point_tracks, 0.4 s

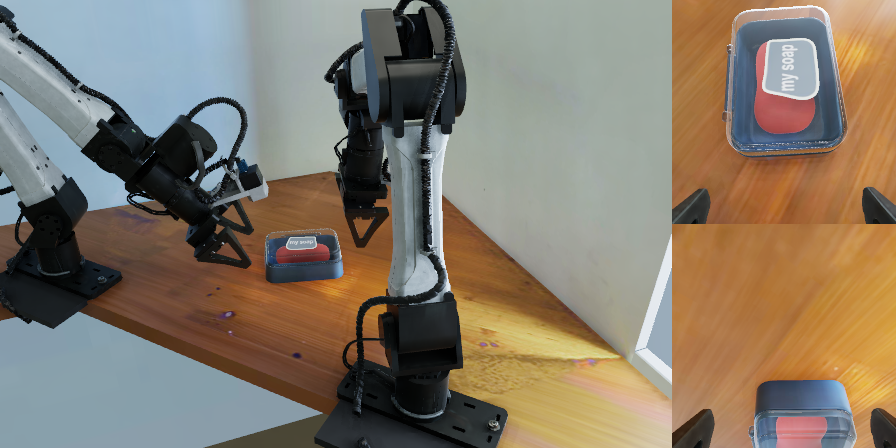R 34 2 1000, -8 87 49, 11 50 -86, 93. L -147 32 984, 69 59 42, 7 52 -85, 94. Camera 571, -1 -86 -50
0: (364.2, 157.5, 0.941)
1: (352.4, 208.5, 1.049)
2: (362.0, 243.0, 0.952)
10: (185.7, 199.0, 0.934)
11: (243.0, 264.3, 0.935)
12: (246.8, 225.6, 1.032)

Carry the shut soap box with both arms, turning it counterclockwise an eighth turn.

0: (358.9, 169.9, 0.947)
1: (348.4, 219.8, 1.055)
2: (356.2, 254.8, 0.956)
10: (186.8, 203.4, 0.938)
11: (247.9, 264.4, 0.939)
12: (249.5, 226.3, 1.036)
